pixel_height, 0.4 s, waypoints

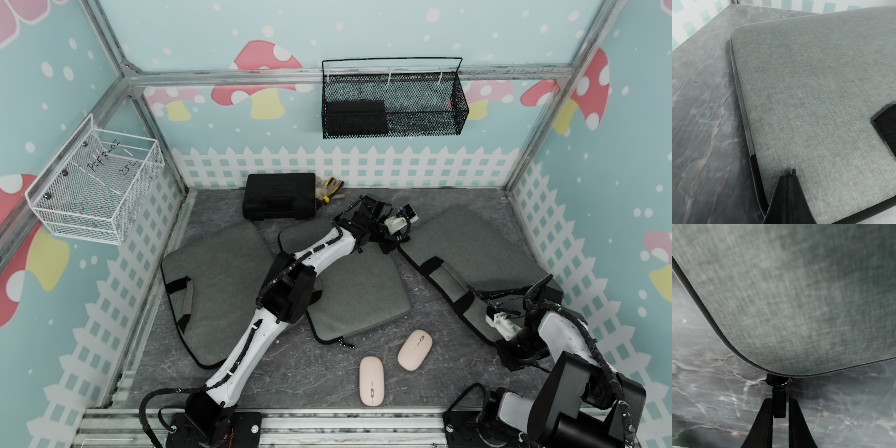R 419 867 268, 0 100 -1, 95 0 30, 8. L 208 843 622, 82 53 22, 27 -1 -96, 0. Camera 886, 0 78 63, 100 0 0

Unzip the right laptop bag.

R486358012500533505492 L403245014494499505500
